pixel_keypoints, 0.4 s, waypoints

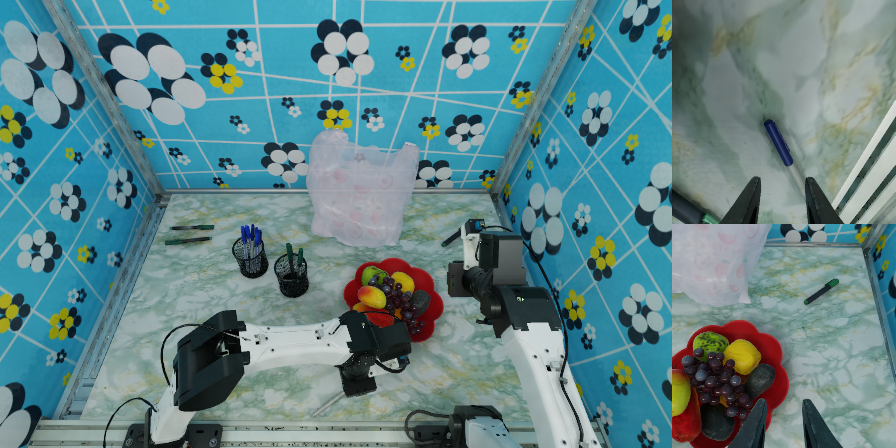R 264 98 749, 0 -8 100, 100 -1 0, 25. L 42 350 796, 1 63 78, 21 76 -62, 31. Camera 885, -1 -63 -77

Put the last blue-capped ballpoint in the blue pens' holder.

R647590500611569500635569500 L520711522522754518516716522
